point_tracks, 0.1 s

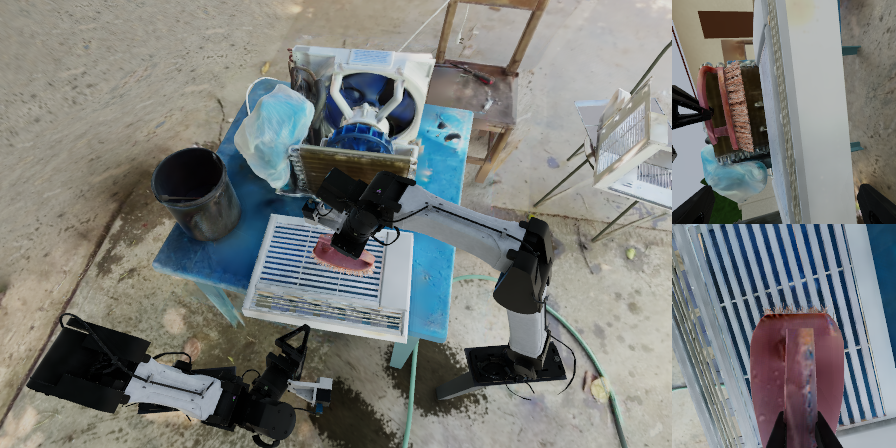R 16 48 801, -25 39 88, 43 -77 47, 17. L -71 256 780, 50 -59 63, -13 68 73, 95. Camera 882, -3 -51 -86
0: (359.7, 224.5, 0.694)
1: (339.8, 252.0, 0.792)
2: (346.7, 238.9, 0.809)
10: (269.6, 388.6, 0.704)
11: (302.0, 351.3, 0.822)
12: (305.2, 328.5, 0.739)

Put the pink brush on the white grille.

0: (354.6, 228.4, 0.715)
1: (337.8, 251.2, 0.818)
2: (341.6, 244.3, 0.827)
10: (269.6, 388.6, 0.704)
11: (302.0, 351.3, 0.822)
12: (305.1, 328.5, 0.739)
